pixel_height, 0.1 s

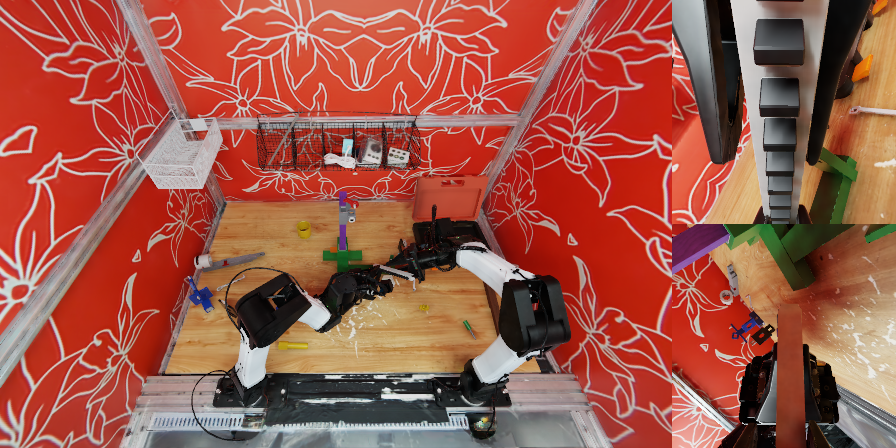R 164 729 445, -88 48 3, 39 75 -54, 27. L 125 768 460, 69 15 71, 40 74 -54, 16. Camera 881, -1 76 65, 100 1 0

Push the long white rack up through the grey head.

R390269142500499499501 L377270113500500500484
